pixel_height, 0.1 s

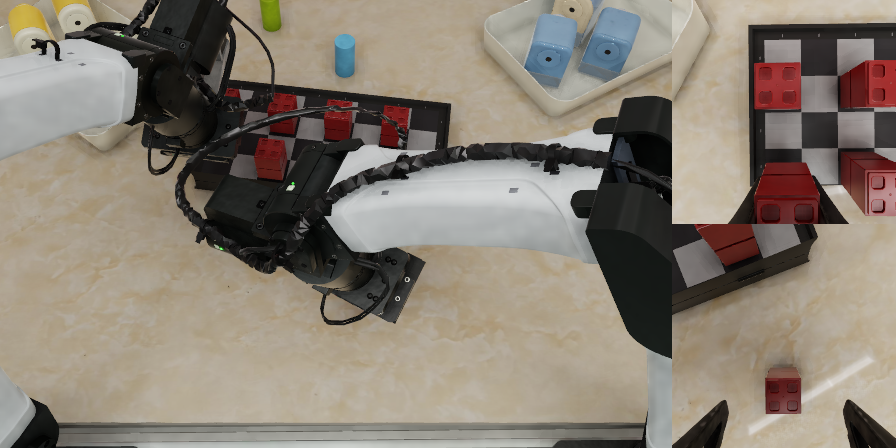R 23 641 333, 23 90 37, 86 -1 -51, 79. L -154 630 500, 8 90 42, 99 -1 -16, 31. Camera 713, -1 85 52, 100 1 0

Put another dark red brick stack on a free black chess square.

R363278049499499501501 L213147073500500500495
